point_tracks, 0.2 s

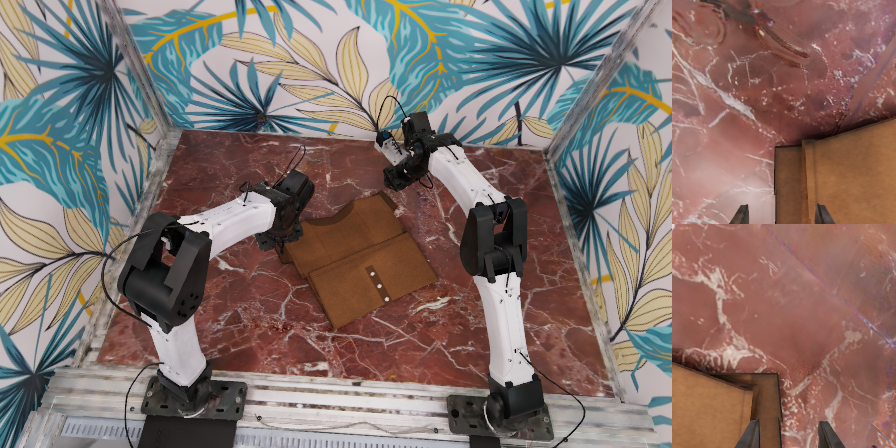R 151 -114 1055, -27 18 95, 80 -50 32, 32. L -142 32 953, -17 23 96, 92 -31 24, 36. Camera 884, 2 -54 -84
0: (413.1, 166.6, 0.941)
1: (385.3, 185.6, 1.046)
2: (400.2, 176.4, 1.063)
10: (278.3, 225.7, 0.838)
11: (287.6, 233.6, 0.960)
12: (265.5, 240.9, 0.947)

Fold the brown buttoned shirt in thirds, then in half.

0: (411.2, 168.4, 0.943)
1: (383.4, 188.5, 1.046)
2: (398.0, 179.4, 1.064)
10: (278.4, 225.6, 0.838)
11: (287.5, 233.6, 0.960)
12: (265.6, 240.8, 0.947)
